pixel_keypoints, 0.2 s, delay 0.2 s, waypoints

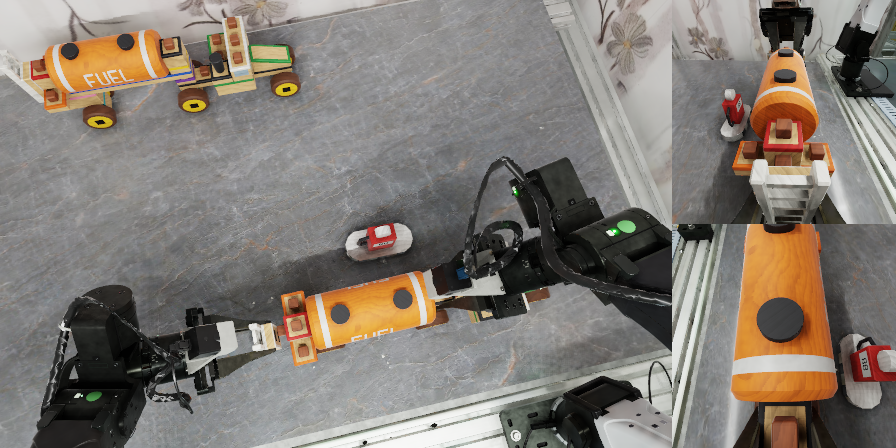R 141 90 630, -69 35 64, -21 -94 28, 31. L -95 147 615, 95 -14 30, 22 93 -28, 31. Camera 759, 0 -27 -96

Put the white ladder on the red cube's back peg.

R690561499607611507604590493 L331698502429675513426653499
